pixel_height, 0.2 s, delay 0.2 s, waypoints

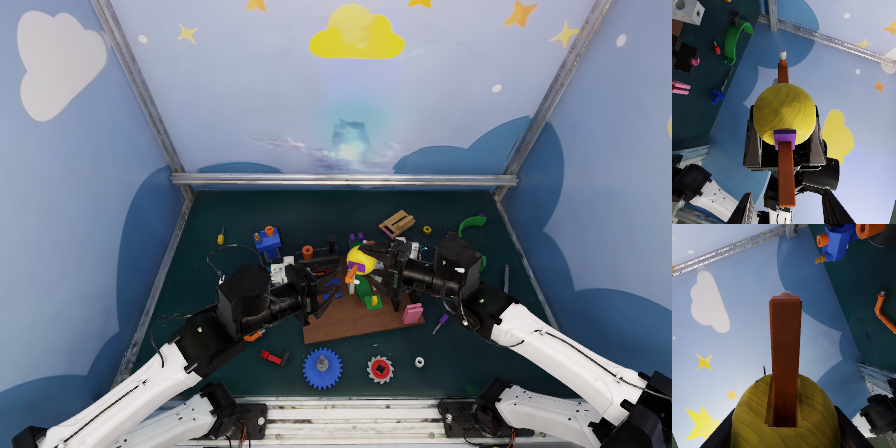R 68 571 377, -90 17 40, 1 93 -36, 56. L 7 550 318, 83 20 52, -1 -93 37, 44. Camera 879, 1 77 64, 100 -2 0

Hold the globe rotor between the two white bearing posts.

R364260307500500499488 L342275331501501499501
